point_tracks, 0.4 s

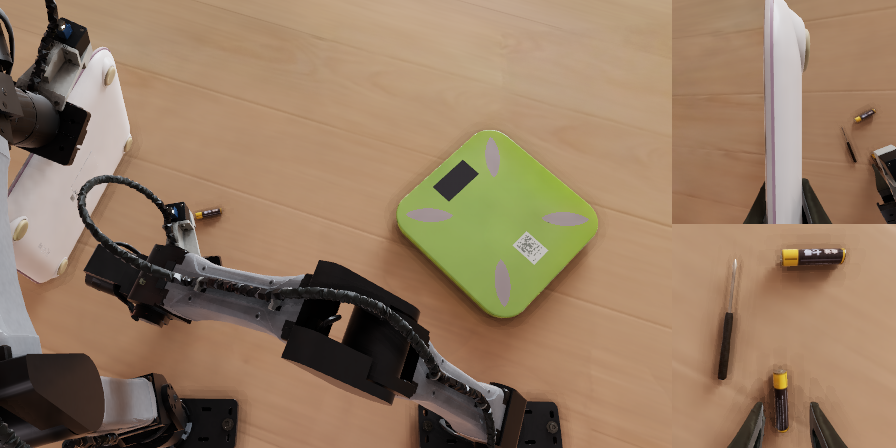R -210 81 854, -4 -4 100, 98 -17 3, 33. L -332 -117 673, -10 -9 99, 92 38 12, 21. Camera 849, 0 -36 -93
0: (181.8, 287.8, 0.734)
1: (183.6, 279.0, 0.853)
2: (217.7, 272.9, 0.854)
10: (17.3, 117.6, 0.554)
11: (80.4, 134.5, 0.675)
12: (47.9, 121.3, 0.670)

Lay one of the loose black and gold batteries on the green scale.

0: (184.3, 288.7, 0.742)
1: (183.2, 280.9, 0.860)
2: (216.8, 273.8, 0.863)
10: (17.3, 117.6, 0.554)
11: (72.3, 131.2, 0.674)
12: (56.3, 124.7, 0.672)
